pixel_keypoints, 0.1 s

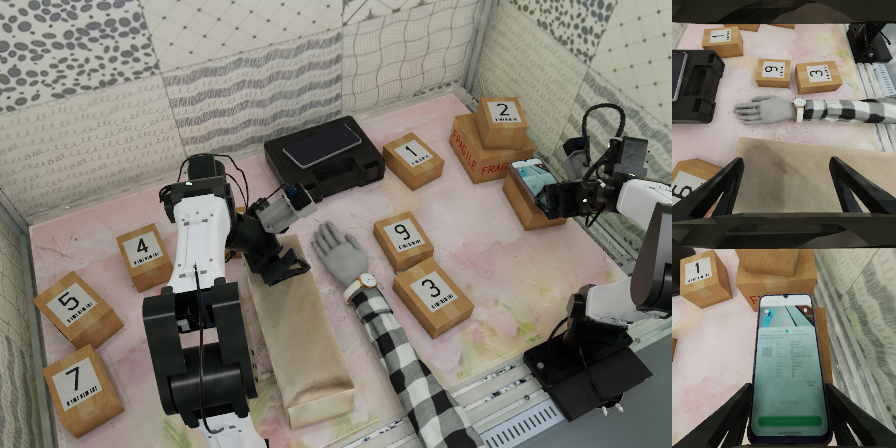R 449 -53 1072, -22 -4 98, 97 -16 21, 75. L -74 40 890, 63 23 74, 43 69 -58, 91. Camera 909, 0 -62 -78

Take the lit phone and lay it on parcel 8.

R761457501711456507735450496 L403513500470573498444500502
